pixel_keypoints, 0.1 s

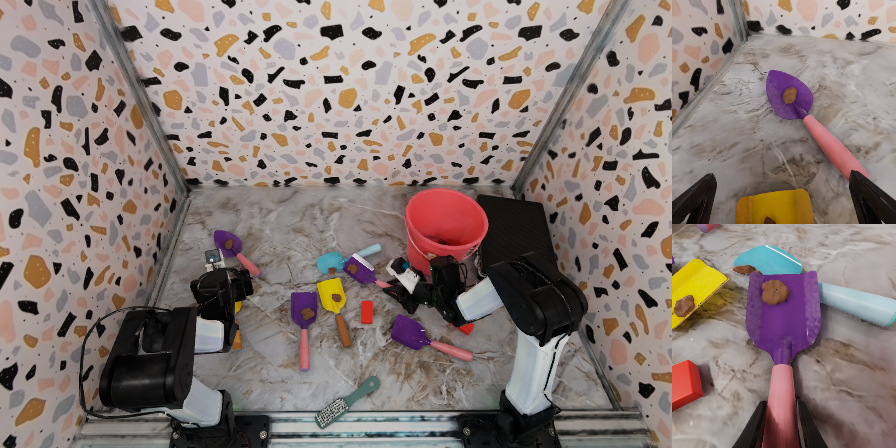R 149 177 971, -72 -2 69, 54 -65 54, 21. L -297 135 920, -25 -39 89, 96 -20 19, 93. Camera 871, 0 -65 -76

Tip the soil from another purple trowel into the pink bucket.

R593605495553599502555590490 L387616500
